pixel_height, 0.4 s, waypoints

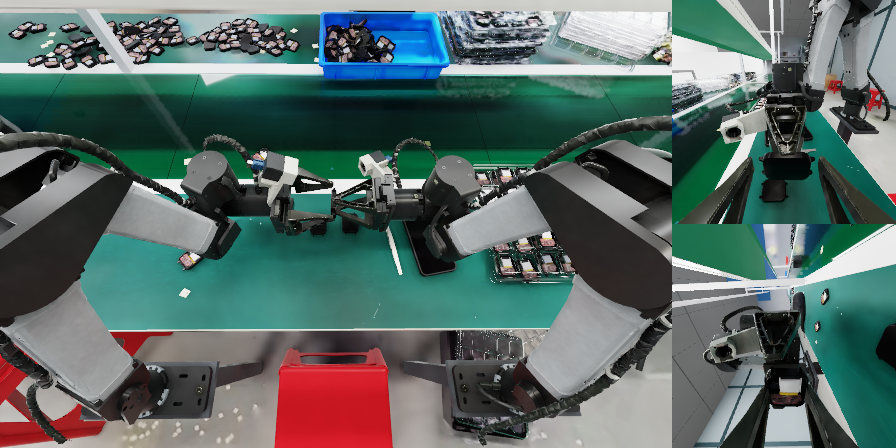R 9 429 237, -100 1 -1, 1 100 -3, 35. L -14 419 240, 100 0 0, 0 0 -100, 66. Camera 562, 1 91 42, 100 -1 0

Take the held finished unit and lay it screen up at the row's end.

R340205134500500500465 L328204136499500501501
